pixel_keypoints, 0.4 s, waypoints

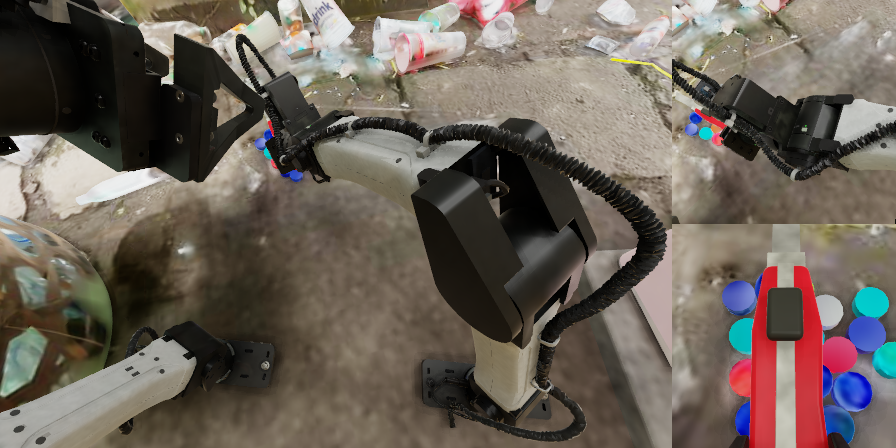R -96 -162 580, -31 -25 92, 86 -49 16, 35. L -102 -104 204, 42 -35 84, 86 46 -23, 94. Camera 557, -4 -38 -92

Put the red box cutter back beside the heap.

R546360513522364519530360507 L120256501424334500312255501
